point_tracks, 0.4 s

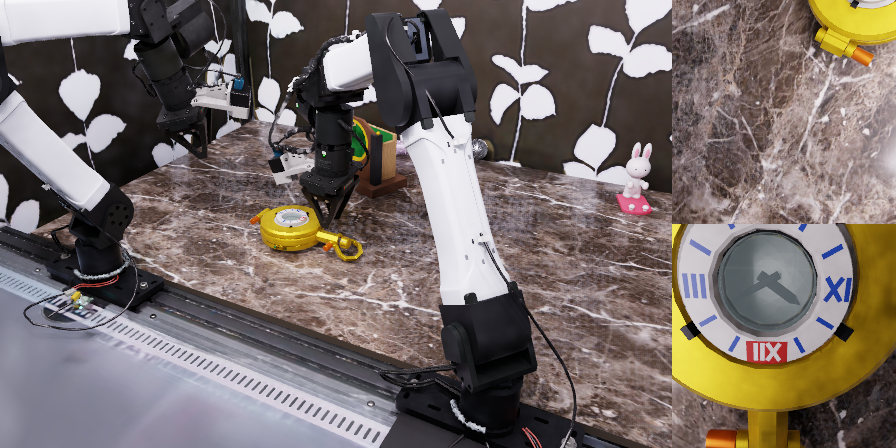R -9 -13 996, -4 85 53, 47 -45 76, 32. L -226 -134 1008, 25 71 66, -2 69 -73, 35. Camera 527, -1 -88 -48
0: (333.4, 150.9, 0.933)
1: (323.0, 223.2, 0.976)
2: (337.7, 209.6, 1.016)
10: (172.5, 83.8, 0.928)
11: (199.9, 154.6, 0.988)
12: (205.8, 135.5, 1.027)

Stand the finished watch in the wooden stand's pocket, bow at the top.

0: (371.7, 129.0, 0.942)
1: (341.3, 192.8, 0.998)
2: (355.0, 180.6, 1.037)
10: (177.6, 84.6, 0.929)
11: (203.6, 155.8, 0.988)
12: (209.3, 136.4, 1.029)
